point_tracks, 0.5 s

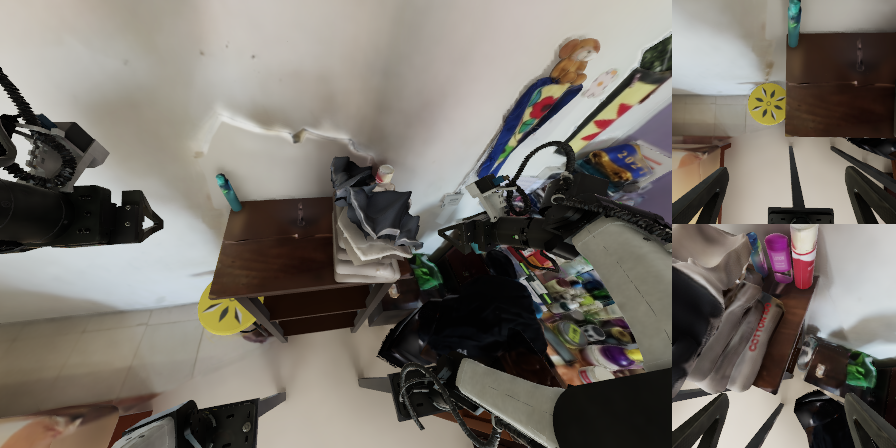R 292 7 485, -45 -7 89, 87 -28 42, 94. L -325 3 299, -14 13 98, 99 -8 15, 94. Camera 575, 6 -61 -79
0: (518.2, 231.9, 0.378)
1: (440.8, 233.6, 0.461)
2: (469.6, 220.4, 0.509)
10: (-2.5, 210.5, 0.181)
11: (162.2, 223.1, 0.307)
12: (74.9, 229.0, 0.290)

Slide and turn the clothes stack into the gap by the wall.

0: (485.5, 248.6, 0.466)
1: (423.5, 246.2, 0.525)
2: (443.2, 225.6, 0.582)
